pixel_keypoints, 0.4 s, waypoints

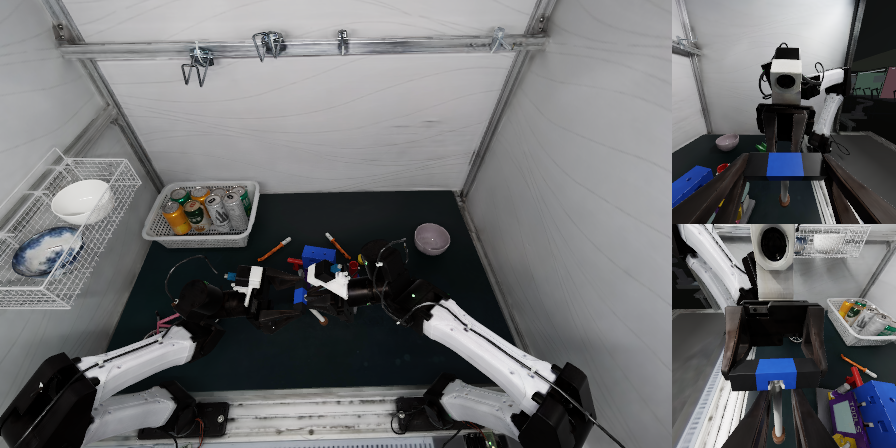R -56 159 664, -94 19 27, 3 -78 63, 19. L -82 150 647, 98 -14 -13, 2 76 -65, 72. Camera 879, -1 -65 -76

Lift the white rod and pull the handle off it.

R526603509473629514473607508 L406617500460636505462582497
